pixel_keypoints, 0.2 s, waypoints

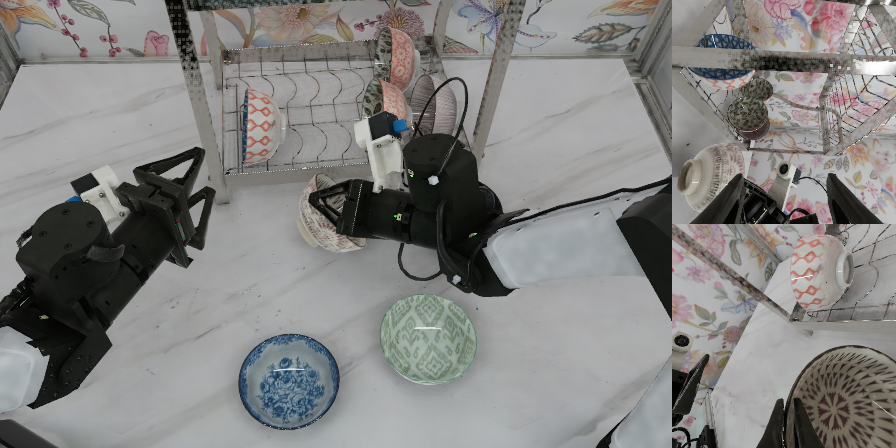R -20 -31 733, -81 -19 56, 56 6 83, 8. L -153 -53 665, 44 -69 57, -2 -64 -77, 60. Camera 708, 0 -58 -81

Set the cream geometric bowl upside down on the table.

R586472469488425444495429440 L317564515379411508392488514
